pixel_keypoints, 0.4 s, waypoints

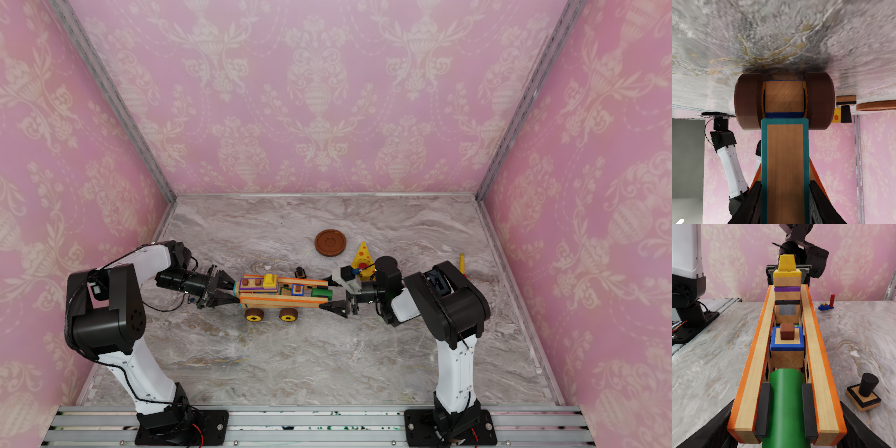R -33 188 859, -99 7 9, 0 -77 64, 66. L -263 188 858, 87 33 37, 2 -77 64, 31. Camera 872, -1 -64 -77

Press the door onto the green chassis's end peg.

R527603493482630492482589485 L364585498412591486409614492
